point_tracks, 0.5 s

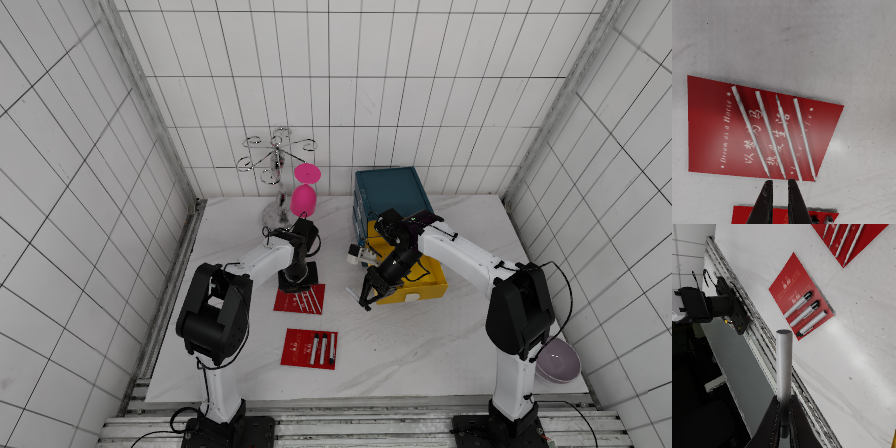R 69 184 807, -59 76 28, 51 8 86, 9. L -92 182 947, 8 56 82, 99 -17 1, 9. Camera 906, 1 -64 -77
0: (396.9, 264.8, 0.773)
1: (362.1, 301.8, 0.795)
2: (367.4, 300.4, 0.819)
10: (295.4, 269.5, 0.848)
11: (308.4, 287.9, 0.947)
12: (298.1, 289.7, 0.947)

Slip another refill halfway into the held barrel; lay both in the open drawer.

0: (396.9, 264.8, 0.773)
1: (362.9, 301.6, 0.798)
2: (366.6, 300.7, 0.816)
10: (294.4, 275.1, 0.880)
11: (303.1, 294.9, 0.976)
12: (293.5, 298.4, 0.969)
